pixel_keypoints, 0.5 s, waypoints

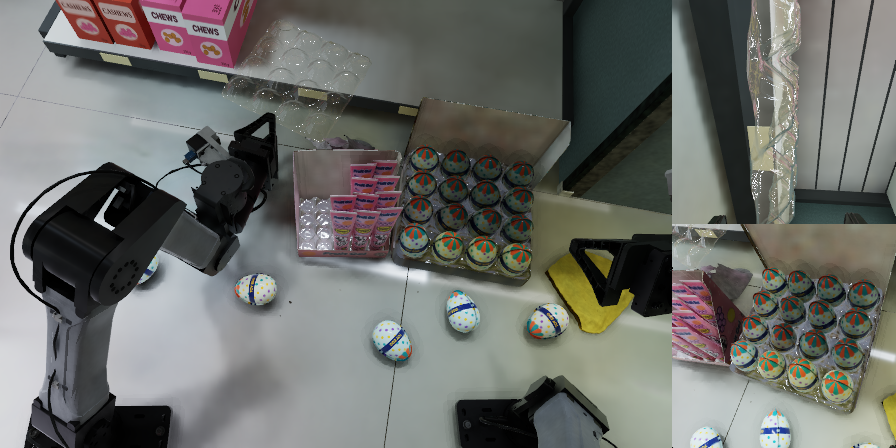R 306 24 533, -35 -36 87, 93 -4 35, 92. L -113 -161 821, 30 -84 45, 5 -46 -89, 53. Camera 785, 3 -39 -92

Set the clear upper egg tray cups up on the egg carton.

R874613500736537500809529500 L408446502433343507435381501
